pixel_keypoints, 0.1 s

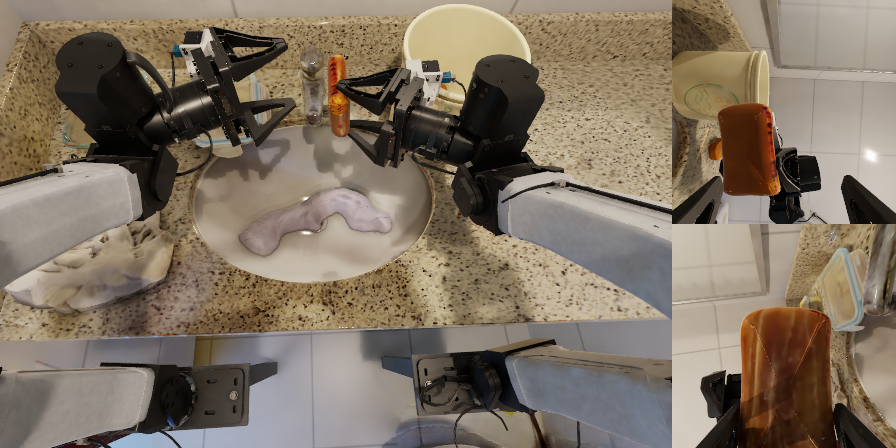R 16 -156 451, -89 -38 28, 7 48 88, 66. L -68 -181 418, 89 -41 19, 2 -40 -92, 88. Camera 564, 2 -35 -94

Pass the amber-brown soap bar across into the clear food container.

R595343455505259439505324424 L352333500439229505451328495
